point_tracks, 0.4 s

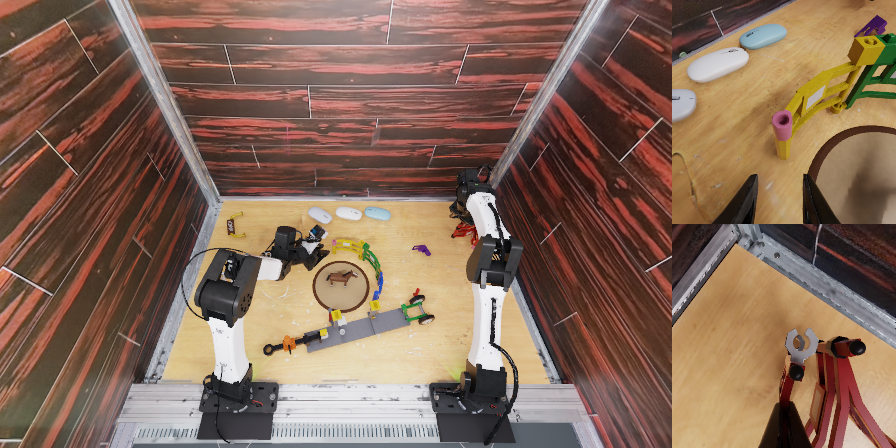R 486 -22 1060, 40 31 86, 58 65 -50, 6. L -46 92 1005, 70 -9 71, 59 63 -50, 30. Camera 911, 0 -62 -78
0: (466.4, 206.5, 0.957)
1: (463.7, 215.9, 1.067)
2: (469.3, 220.3, 1.054)
10: (295.9, 255.9, 0.920)
11: (327.1, 255.0, 0.993)
12: (319.0, 245.3, 1.018)

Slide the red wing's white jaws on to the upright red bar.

0: (467.0, 205.9, 0.954)
1: (465.1, 215.9, 1.063)
2: (469.4, 219.3, 1.053)
10: (295.9, 255.9, 0.920)
11: (327.2, 255.1, 0.992)
12: (319.0, 245.3, 1.018)
